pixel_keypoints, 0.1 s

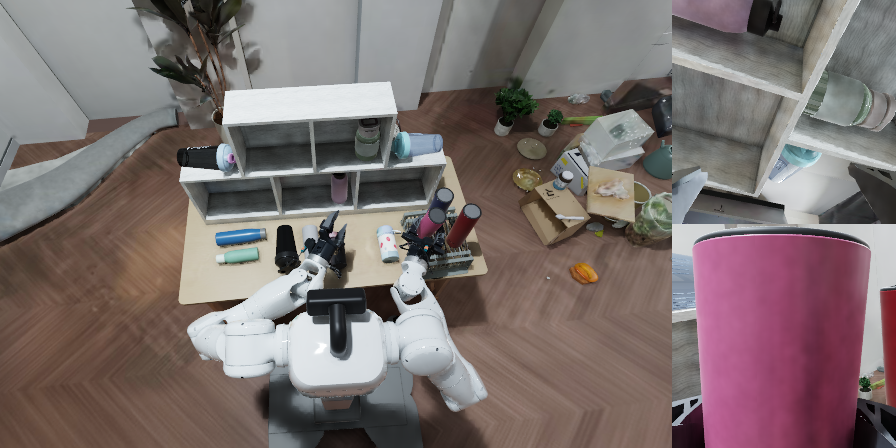R 322 -2 1278, 40 -80 44, 90 43 -5, 63. L 19 -12 1272, 45 -80 39, -30 -55 -78, 78. Camera 1361, 0 -50 -87

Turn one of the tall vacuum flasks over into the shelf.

R572539507575489497585496507 L489538500501482497509507503
